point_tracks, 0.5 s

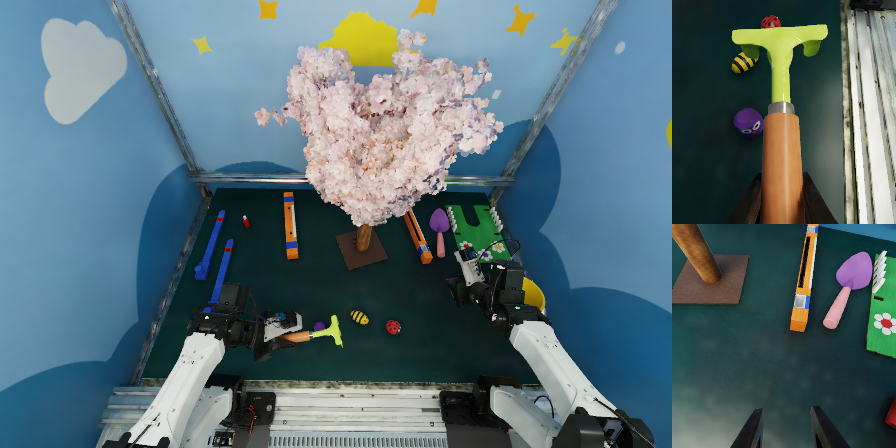R 329 158 843, -25 -14 96, 95 -24 21, 33. L -110 289 758, 75 32 57, 16 75 -64, 22. Camera 870, 1 -64 -77
0: (485.1, 296.6, 0.728)
1: (445.8, 283.2, 0.838)
2: (462.2, 277.8, 0.849)
10: (247.9, 333.5, 0.689)
11: (292.5, 347.6, 0.744)
12: (291.4, 330.9, 0.771)

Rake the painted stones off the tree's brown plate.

0: (485.1, 296.6, 0.728)
1: (445.7, 283.2, 0.838)
2: (462.2, 277.8, 0.849)
10: (254.5, 342.9, 0.741)
11: (297.1, 355.4, 0.788)
12: (297.7, 347.5, 0.801)
